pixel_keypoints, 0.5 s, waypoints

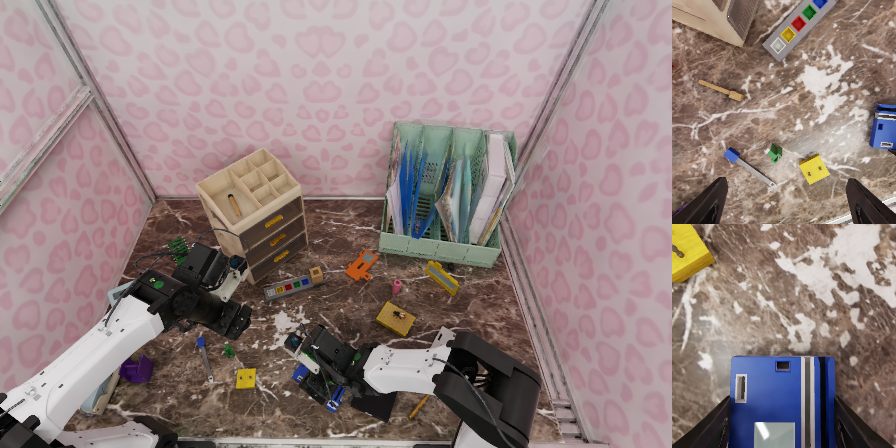R -48 342 865, -42 35 84, 51 -67 54, 76. L -230 196 799, 16 36 92, 90 33 -29, 88. Camera 912, -1 -63 -77

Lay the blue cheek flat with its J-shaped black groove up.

R503720510470745514489699505 L367622500413650501375622499
